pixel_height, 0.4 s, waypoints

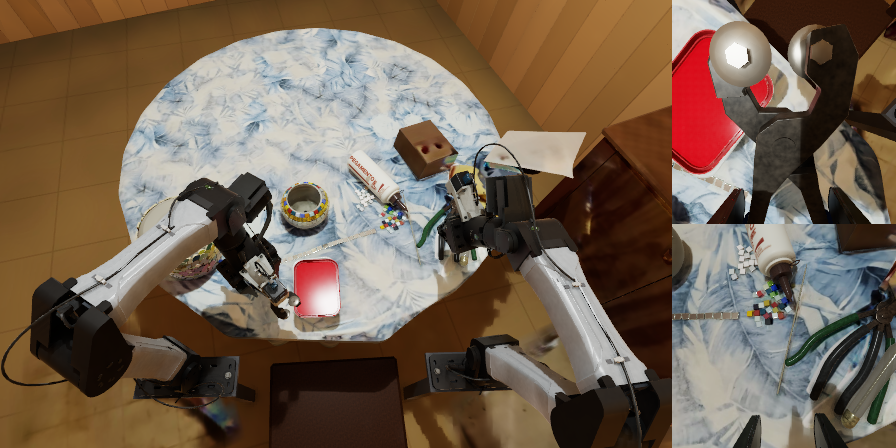R 254 703 360, -28 83 49, 93 10 35, 34. L -127 725 243, 28 92 -26, -72 3 -69, 51. Camera 867, 2 89 46, 100 -2 0

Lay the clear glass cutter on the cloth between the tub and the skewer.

R472222116464537514499 L255295083516516521490
